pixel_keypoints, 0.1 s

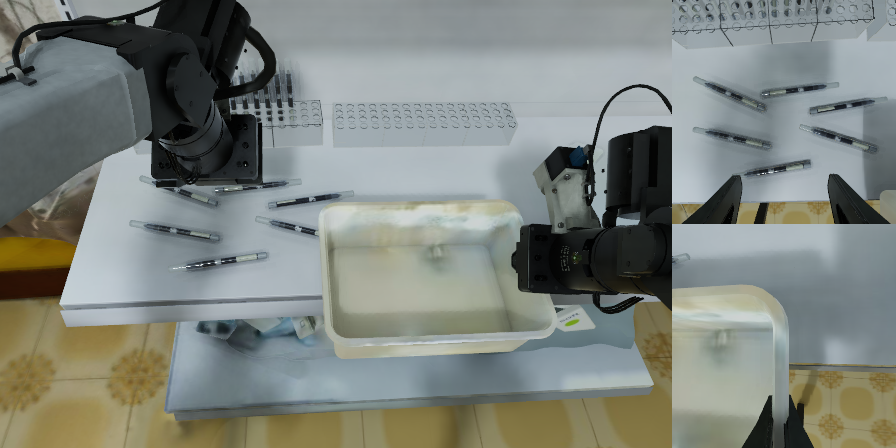R 215 42 546, -20 8 98, 98 7 19, 7. L -134 -64 552, -5 15 99, 100 -2 6, 62. Camera 561, 2 -59 -81

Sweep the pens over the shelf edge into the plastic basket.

R738597484659592489675594486 L361368500419418500352420500
